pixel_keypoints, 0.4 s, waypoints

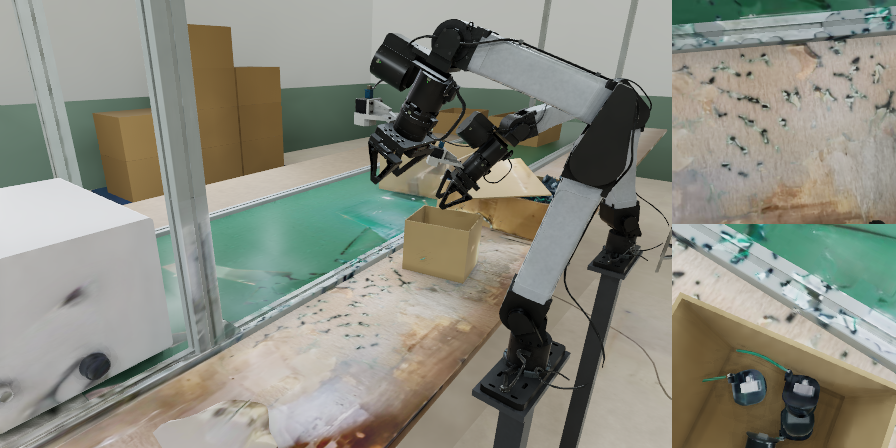R 275 -65 1120, -64 68 34, 12 -35 93, 88. L 92 -92 778, -33 70 64, 70 -27 66, 62. Camera 513, 0 -93 -36

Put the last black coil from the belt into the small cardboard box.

R650370564619427575620412571 L581340500565418502535432498
